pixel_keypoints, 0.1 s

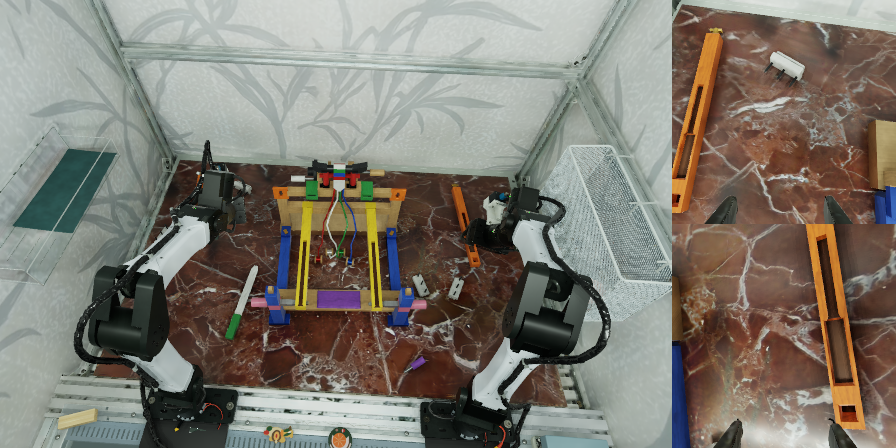R 357 40 1033, -25 12 96, 93 30 20, 47. L -276 -42 1021, -10 -17 98, 99 -9 8, 48. Camera 967, 0 -57 -82

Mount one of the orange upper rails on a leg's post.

R665513523628508526653515522 L375485513402475511372476513
